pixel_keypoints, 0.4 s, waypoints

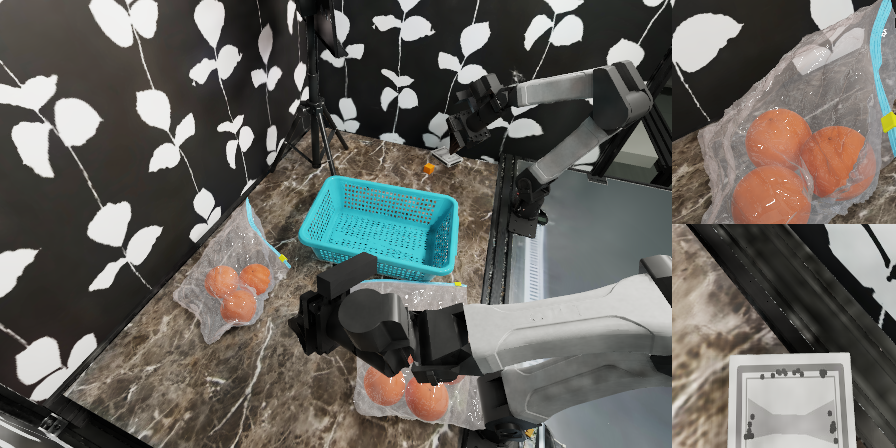R 411 -247 1121, -30 21 93, 87 -34 36, 74. L -56 160 571, -70 -24 67, 71 -28 65, 39. Camera 677, 0 -71 -70

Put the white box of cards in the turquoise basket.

R650370505614402505635390504 L521701513481638512457661520
